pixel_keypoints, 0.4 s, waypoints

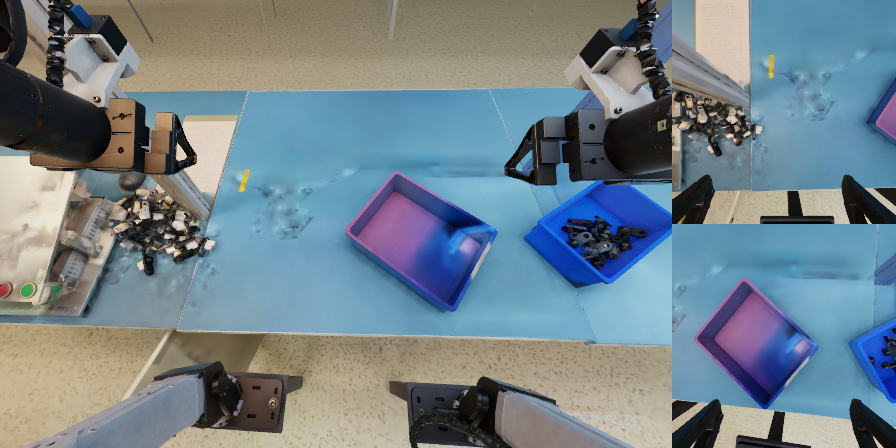R 263 -69 330, -6 4 100, 100 -2 6, 92. L -229 -84 334, 5 0 100, 100 4 -5, 93. Camera 566, -3 -48 -88

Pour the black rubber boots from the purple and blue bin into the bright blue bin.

R860358432679415473780419442 L208344500
